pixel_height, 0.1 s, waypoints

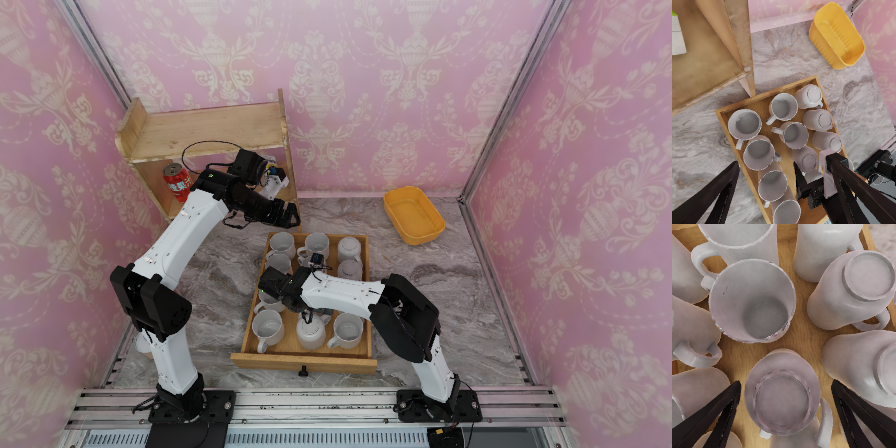R -66 804 393, 14 86 49, 96 0 -26, 94. L -148 623 526, 41 85 33, 87 -26 -41, 94. Camera 890, 0 77 63, 100 1 0

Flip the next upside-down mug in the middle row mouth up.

R314298064500500501501 L283220267500500500501
